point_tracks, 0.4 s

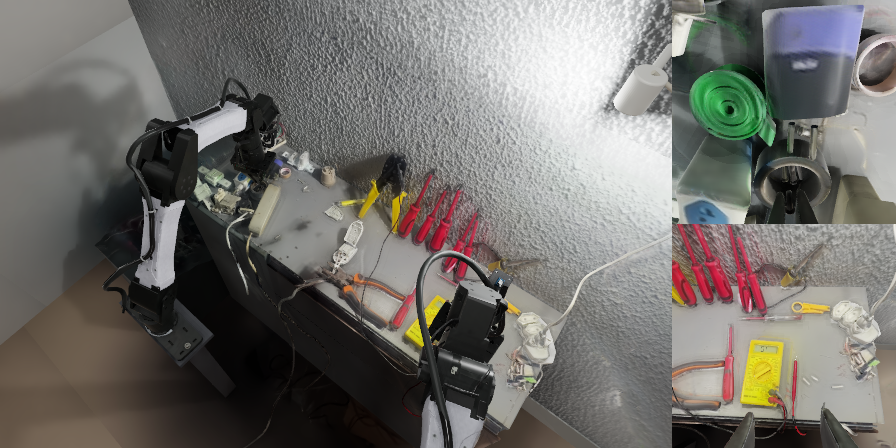R 229 164 774, 38 -9 92, 82 50 -29, 37. L -207 -119 1197, 1 54 84, 94 27 -18, 5. Camera 986, 0 -54 -84
0: (460.5, 342.5, 0.664)
1: (454.6, 309.8, 0.782)
2: (484.5, 328.6, 0.766)
10: (250.4, 148.6, 1.096)
11: (262.3, 180.3, 1.195)
12: (253.8, 177.9, 1.200)

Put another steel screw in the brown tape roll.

0: (412.6, 305.2, 0.780)
1: (422.4, 275.6, 0.890)
2: (447.2, 292.4, 0.871)
10: (250.7, 152.4, 1.106)
11: (261.0, 184.3, 1.204)
12: (254.2, 182.4, 1.207)
